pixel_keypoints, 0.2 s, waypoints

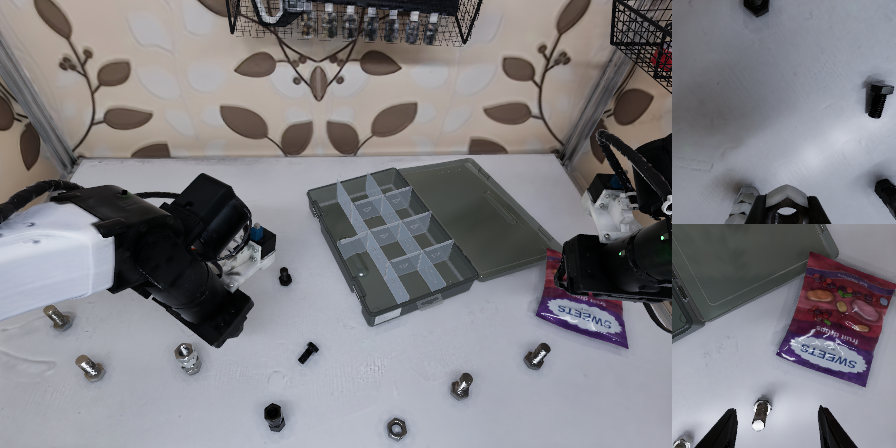R 322 74 516, 4 32 95, 99 8 -7, 50. L -144 133 531, 11 53 84, 82 43 -38, 23. Camera 571, 0 -68 -74

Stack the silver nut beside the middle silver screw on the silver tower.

R809551500719581500770587500 L314604446371667460354648453
